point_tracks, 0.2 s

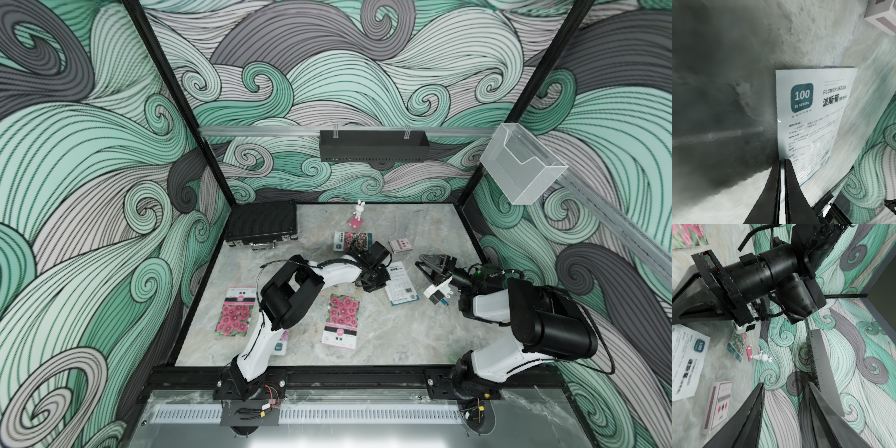R 280 122 721, -86 -40 31, 2 -65 -76, 39. L 178 227 827, 53 47 70, 82 -50 -28, 3. Camera 795, 0 -64 -77
0: (459.0, 278.5, 0.683)
1: (418.4, 265.6, 0.743)
2: (424.1, 256.4, 0.698)
10: (369.8, 274.2, 0.742)
11: (385.9, 282.7, 0.823)
12: (380.5, 285.3, 0.830)

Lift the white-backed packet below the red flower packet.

0: (459.0, 278.5, 0.683)
1: (418.4, 265.7, 0.743)
2: (424.1, 256.4, 0.698)
10: (369.9, 270.9, 0.729)
11: (387.1, 278.9, 0.810)
12: (382.3, 281.2, 0.817)
